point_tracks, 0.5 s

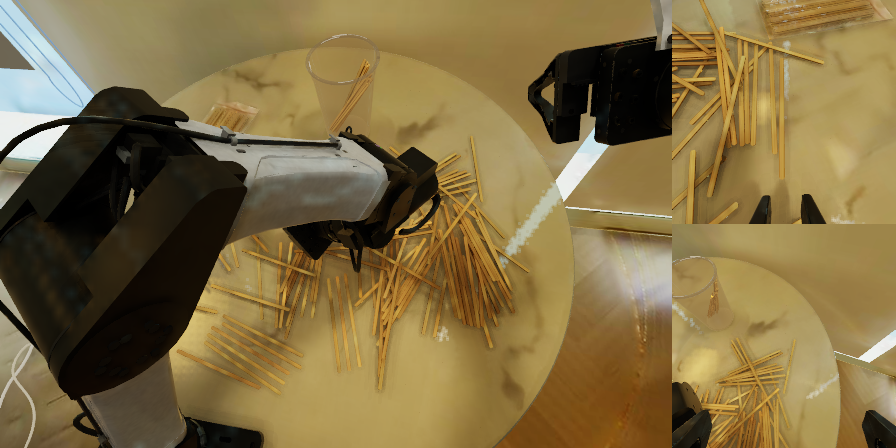R 226 -124 349, -10 -35 93, 98 -18 4, 94. L -62 -19 582, -56 -9 83, 61 -72 33, 20. Camera 551, -8 -46 -88
0: (731.5, 87.0, 0.237)
1: (529.0, 94.4, 0.347)
2: (651.5, 73.8, 0.352)
10: (339.8, 217.7, 0.483)
11: (302.6, 202.1, 0.589)
12: (285.3, 221.0, 0.576)

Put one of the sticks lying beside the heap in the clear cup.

0: (731.4, 87.2, 0.237)
1: (528.9, 94.5, 0.347)
2: (651.7, 73.6, 0.351)
10: (330.8, 218.1, 0.510)
11: (297.7, 202.3, 0.616)
12: (280.7, 221.3, 0.603)
